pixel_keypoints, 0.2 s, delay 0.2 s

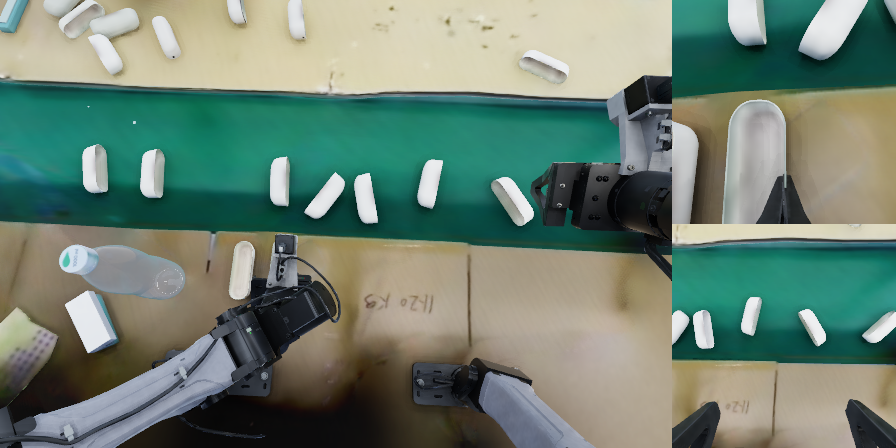R 295 -43 426, 1 -23 97, 100 3 -1, 92. L -92 92 672, 1 -39 92, 100 9 3, 0. Camera 702, 0 -27 -96

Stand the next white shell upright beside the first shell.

R829473500 L443628500464573500442569500
